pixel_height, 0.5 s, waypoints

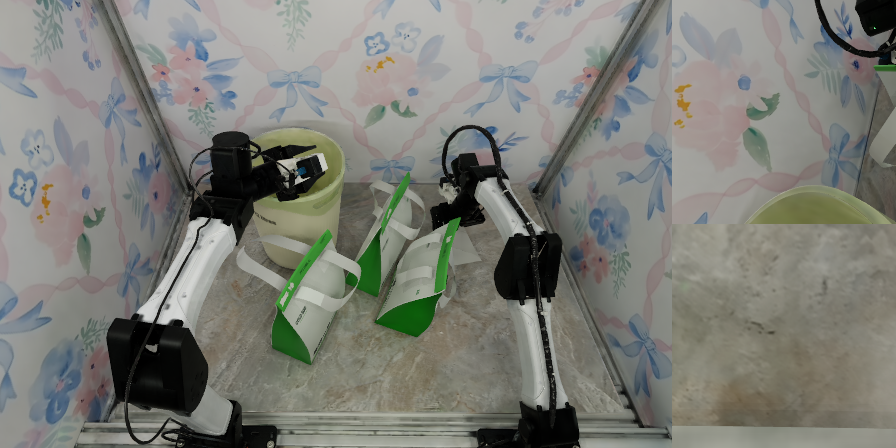R 327 837 685, -5 98 21, 98 0 22, 87. L -43 507 580, 76 16 63, 32 76 -57, 45. Camera 899, 0 77 64, 100 0 0

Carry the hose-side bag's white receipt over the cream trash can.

R454203144522497514497 L331167378469492486501
